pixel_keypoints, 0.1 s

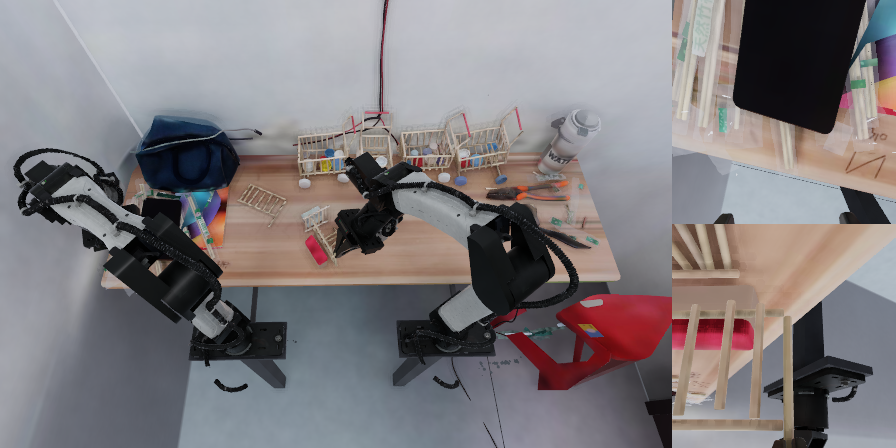R 7 63 861, -54 62 57, 50 78 -38, 3. L -432 29 831, -5 30 95, 96 -24 12, 46. Camera 894, 0 -48 -88

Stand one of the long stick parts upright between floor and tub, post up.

R533488507501537505505546508 L267494500314514500278527500
